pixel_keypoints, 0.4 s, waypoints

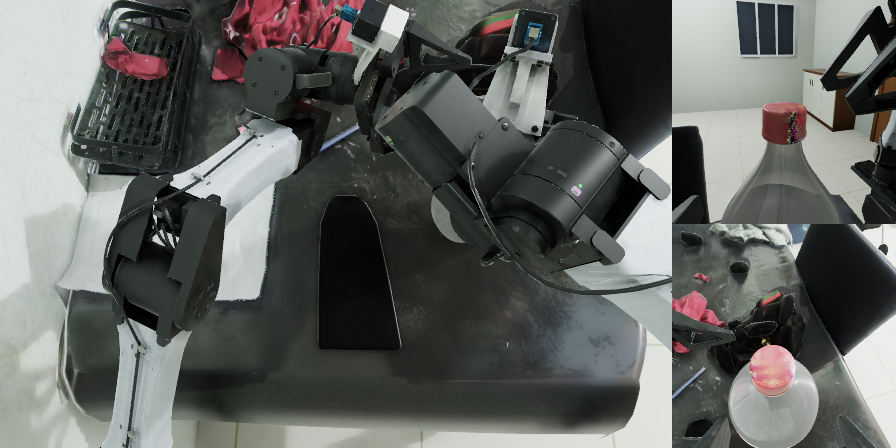R 165 -103 602, 29 -51 81, 95 24 -19, 61. L 122 -139 687, 93 21 -29, -32 87 -37, 94. Camera 870, -7 -42 -91

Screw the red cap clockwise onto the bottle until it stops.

R658422508626327508715355506 L509285503598375501625247506
